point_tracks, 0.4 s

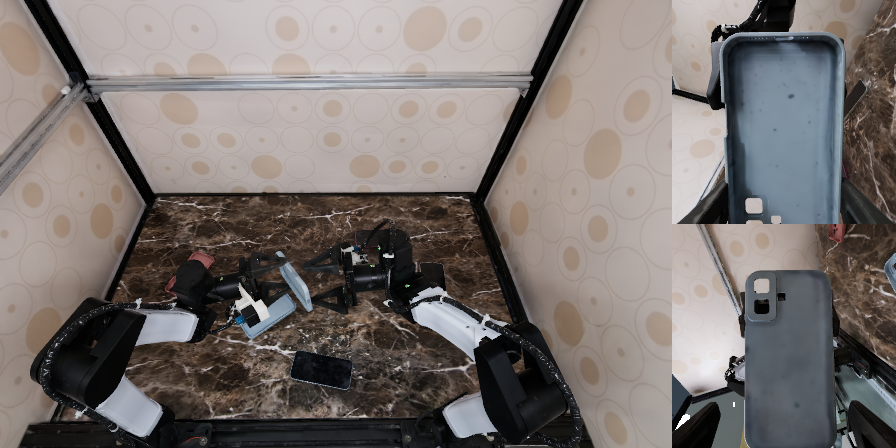R -48 125 744, -99 12 5, 12 82 56, 95. L -114 113 783, 98 -20 8, 12 80 59, 74. Camera 900, 1 -64 -77
0: (370.0, 277.1, 0.737)
1: (308.5, 262.6, 0.711)
2: (317.3, 302.2, 0.776)
10: (230.1, 286.4, 0.774)
11: (288.5, 289.5, 0.811)
12: (279.9, 259.1, 0.756)

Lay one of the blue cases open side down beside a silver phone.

0: (359.9, 280.8, 0.732)
1: (297.7, 264.3, 0.713)
2: (308.0, 302.6, 0.779)
10: (230.1, 286.4, 0.774)
11: (287.7, 286.8, 0.806)
12: (280.8, 262.3, 0.761)
